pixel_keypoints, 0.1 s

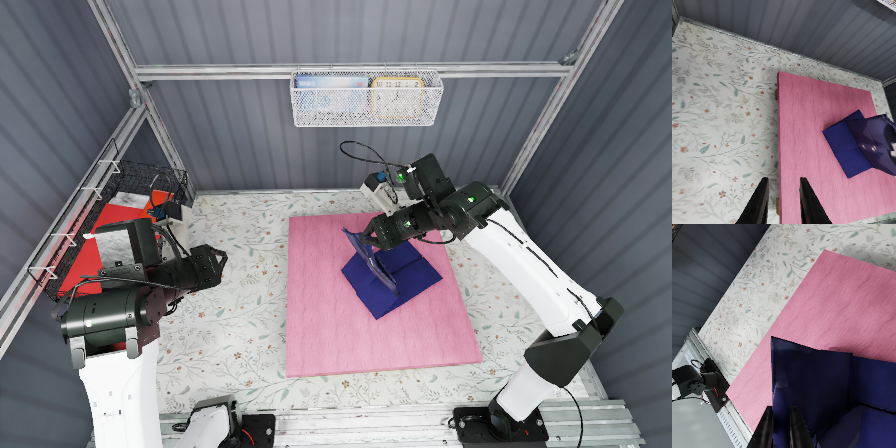R 64 29 703, -66 28 70, 66 -24 71, 11. L -219 62 604, 22 -18 96, 93 -26 -27, 22. Camera 882, 0 -63 -78

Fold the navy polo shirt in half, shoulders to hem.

R574498490527523502532520490 L335585500391546499370555501
